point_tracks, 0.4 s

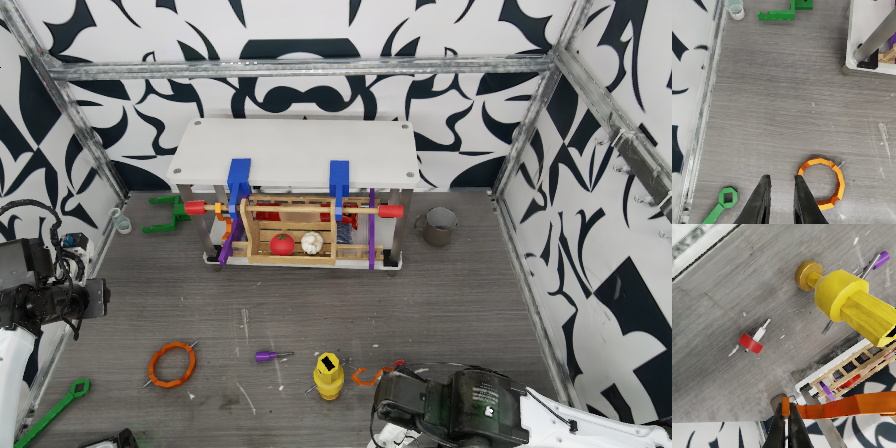R 103 280 678, -21 17 96, -81 -58 -7, 4. L -447 134 754, -6 8 100, 100 -8 6, 18. Camera 889, -1 -63 -77
0: (427.0, 408.0, 0.562)
1: (402.5, 392.5, 0.678)
2: (391.3, 384.8, 0.677)
10: (59.3, 302.5, 0.635)
11: (109.9, 294.0, 0.756)
12: (89.1, 295.8, 0.753)

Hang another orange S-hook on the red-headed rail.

0: (433.3, 372.8, 0.561)
1: (385.9, 361.7, 0.667)
2: (378.8, 353.9, 0.662)
